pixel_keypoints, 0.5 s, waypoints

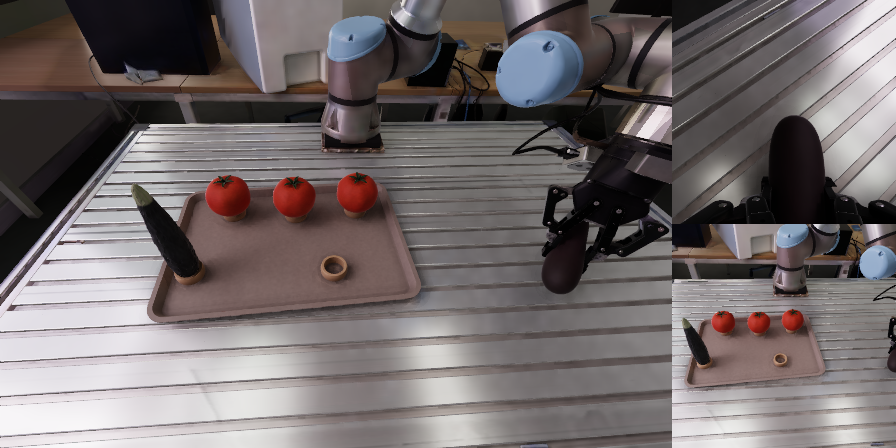R 348 49 438, -24 85 46, -81 -44 39, 41. Camera 369, 3 -69 -72

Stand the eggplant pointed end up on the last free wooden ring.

R682422270654521428640510397
